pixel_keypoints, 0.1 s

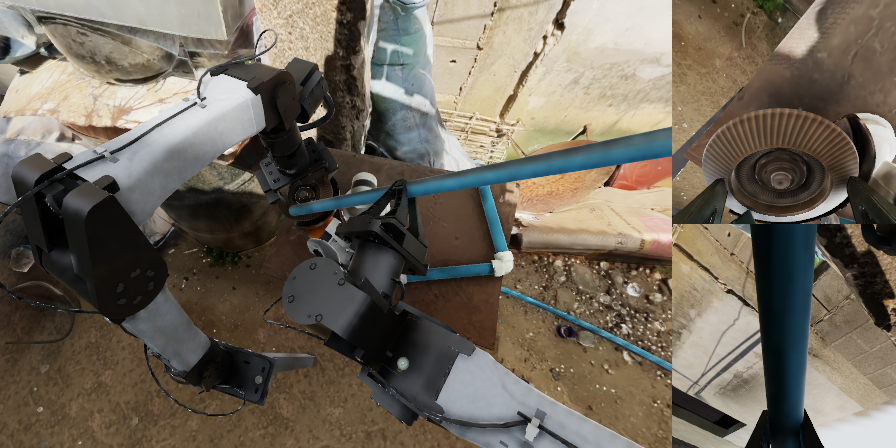R 84 -39 384, 38 -84 38, -67 -53 -51, 20. L -61 -69 594, 13 39 91, 88 -46 7, 87. Camera 615, -13 -39 -91

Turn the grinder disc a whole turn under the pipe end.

R535584500572461486563446514 L452402519493457496442457532
